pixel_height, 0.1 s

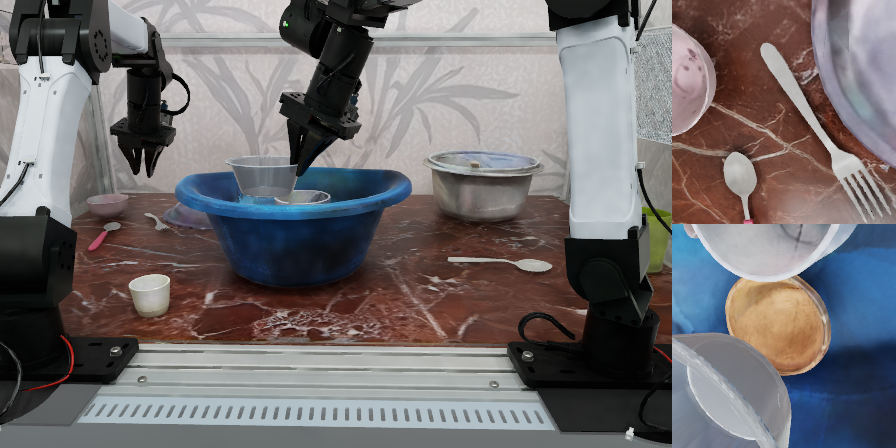R -52 130 673, -39 91 12, 83 41 -37, 7. L -378 188 929, -21 95 23, 98 22 -1, 22. Camera 303, 0 31 95, 100 0 0

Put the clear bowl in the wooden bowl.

R289180149508501504493 L136174102506503499501
